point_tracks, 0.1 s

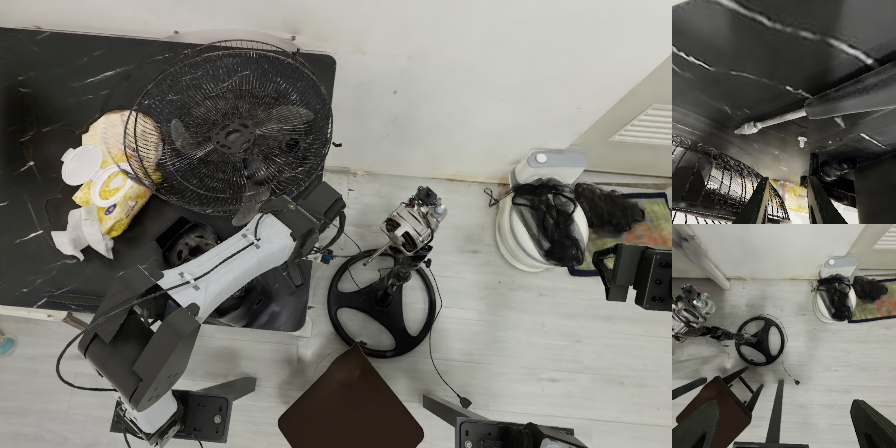R 383 48 518, 1 -18 98, 100 6 0, 92. L -138 19 802, -42 -4 91, -35 93 -12, 29. Camera 820, 0 -30 -95
0: (724.1, 295.1, 0.400)
1: (593.0, 259.0, 0.518)
2: (681.1, 264.5, 0.518)
10: (284.6, 237.8, 0.693)
11: (261.7, 245.3, 0.799)
12: (270.7, 222.3, 0.805)

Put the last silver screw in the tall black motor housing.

0: (724.2, 295.1, 0.400)
1: (593.1, 259.0, 0.518)
2: (681.3, 264.5, 0.517)
10: (280.0, 239.8, 0.717)
11: (255.6, 247.9, 0.819)
12: (265.0, 225.5, 0.827)
